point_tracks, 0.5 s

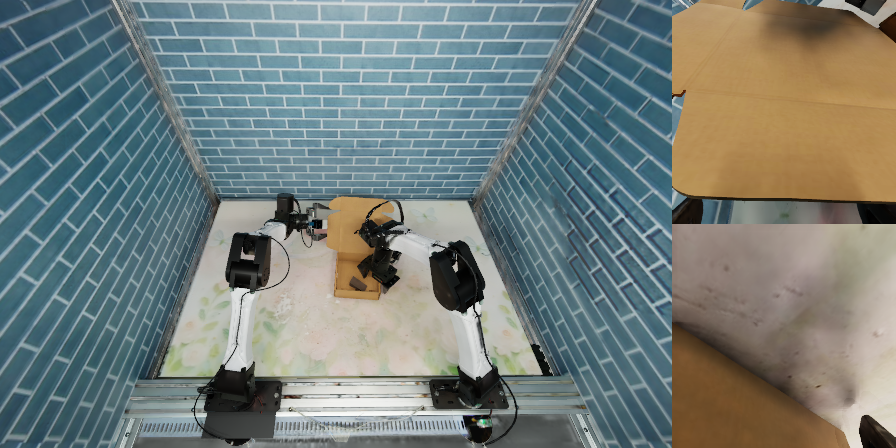R 138 205 960, -7 75 66, 72 49 -49, 85. L -19 -9 1034, 96 -1 28, -1 100 4, 92. Camera 888, 1 -64 -77
0: (381.6, 260.0, 0.882)
1: (364.0, 274.1, 0.986)
2: (387.7, 292.2, 0.934)
10: (299.1, 221.8, 1.000)
11: (330.9, 236.5, 1.036)
12: (331.1, 206.8, 1.031)

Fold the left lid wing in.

0: (381.5, 261.5, 0.885)
1: (364.7, 276.2, 0.990)
2: (388.8, 293.8, 0.935)
10: (297.0, 219.0, 0.938)
11: (331.2, 233.2, 0.979)
12: (331.1, 201.7, 0.960)
